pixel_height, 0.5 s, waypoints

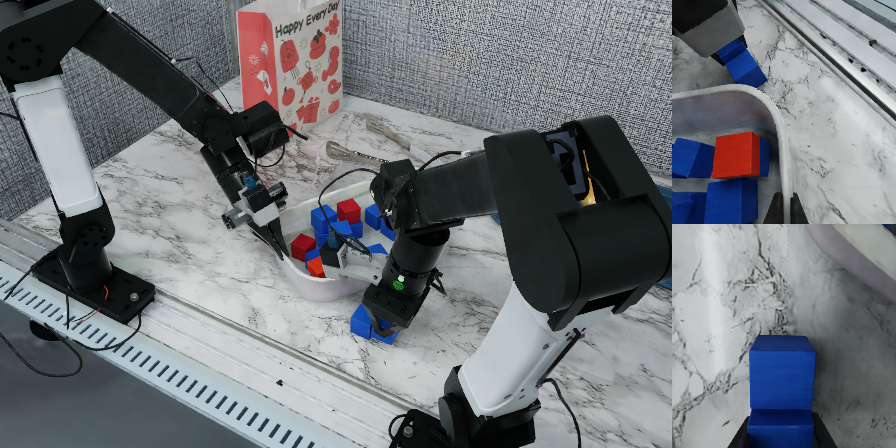R 69 621 538, -18 98 12, 48 -2 88, 30. L -80 594 648, 52 63 -58, -84 26 -47, 6. Camera 658, 0 64 77, 100 0 0

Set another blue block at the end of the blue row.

R386326027498502499485 L282252064500500500495
